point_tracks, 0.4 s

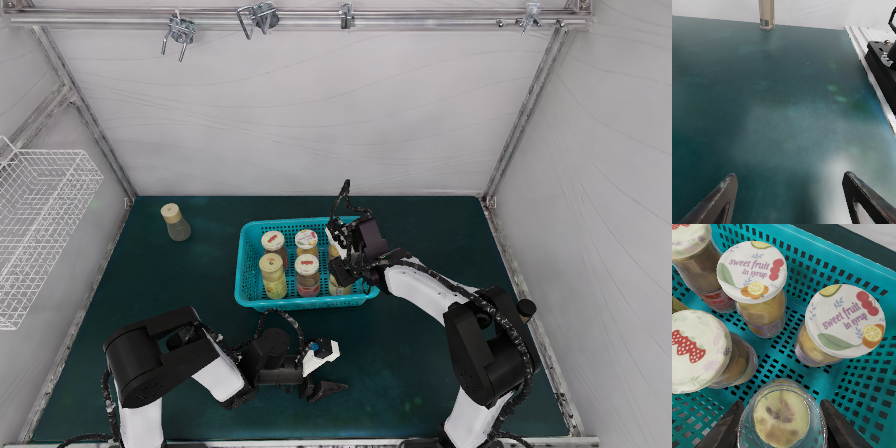R 11 98 926, -40 7 91, 81 -43 39, 53. L 6 323 838, 92 15 37, 16 71 -68, 72. Camera 895, 1 -65 -76
0: (363.2, 265.2, 0.816)
1: (328.0, 270.9, 0.911)
2: (352.2, 256.9, 0.940)
10: (286.4, 369.5, 0.793)
11: (342.2, 390.7, 0.807)
12: (335.3, 350.1, 0.869)

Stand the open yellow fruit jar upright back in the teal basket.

0: (363.7, 267.1, 0.829)
1: (325.5, 275.5, 0.919)
2: (355.1, 257.7, 0.956)
10: (288.9, 366.1, 0.785)
11: (346.9, 385.2, 0.792)
12: (339.7, 343.4, 0.852)
